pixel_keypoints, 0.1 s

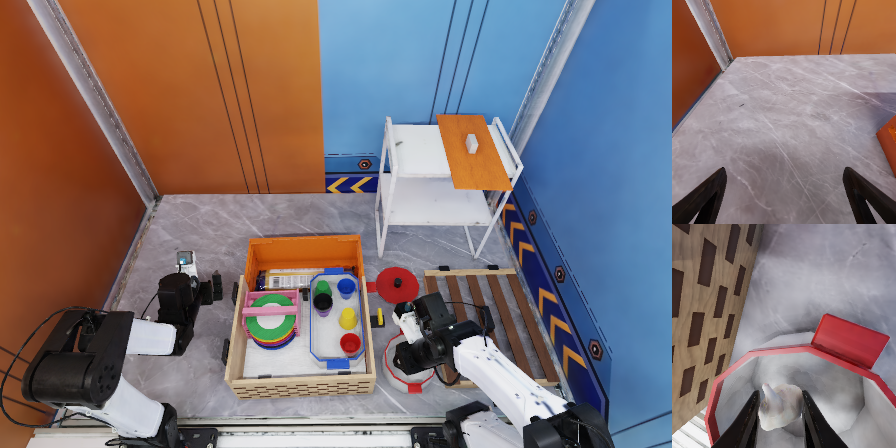R 158 318 846, -32 47 82, 90 -11 41, 34. L -369 137 955, -16 -41 90, 99 -5 15, 97. Camera 891, -1 -65 -76

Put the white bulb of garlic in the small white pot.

R591690512557705514572697510 L352618500
